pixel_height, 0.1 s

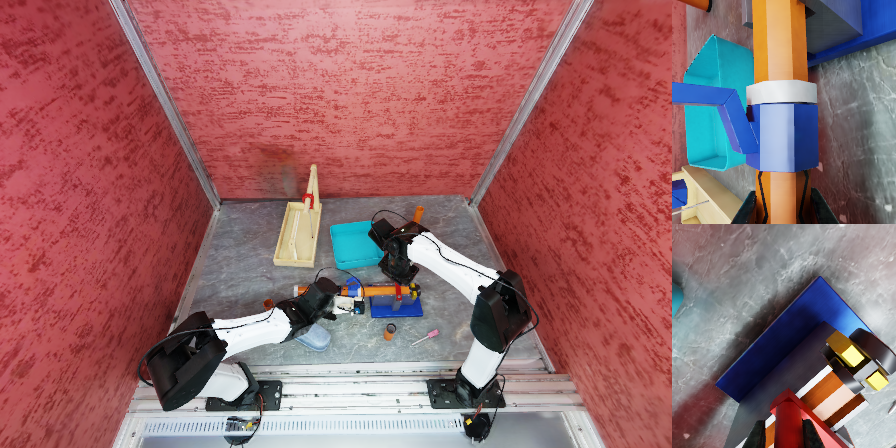R 188 763 412, 13 99 11, 73 -2 -68, 21. L 7 801 383, 45 63 64, -2 72 -69, 28. Camera 888, 0 77 64, 100 0 0

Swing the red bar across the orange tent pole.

R396279122499502500499 L339292088500500500472
